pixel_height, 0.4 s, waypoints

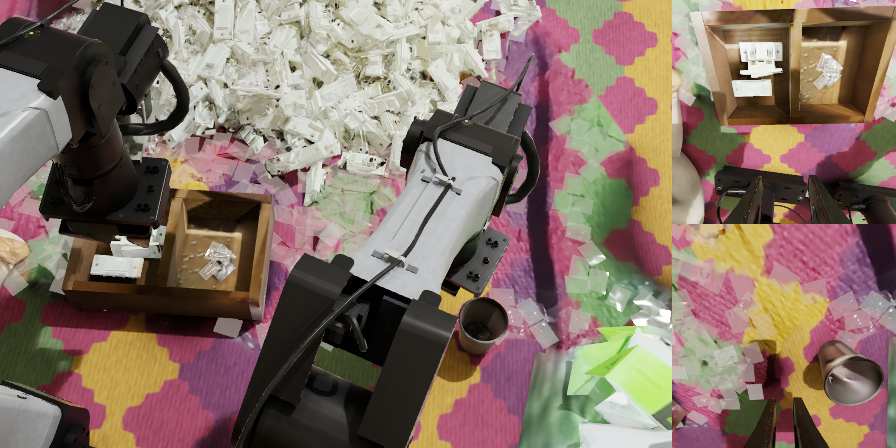R 105 778 356, 3 100 6, 86 1 -52, 14. L -199 707 365, 0 100 -2, 100 0 -9, 34. Camera 870, 0 88 47, 100 0 0

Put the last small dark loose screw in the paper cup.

R361255075502573507501 L127234163500500500501
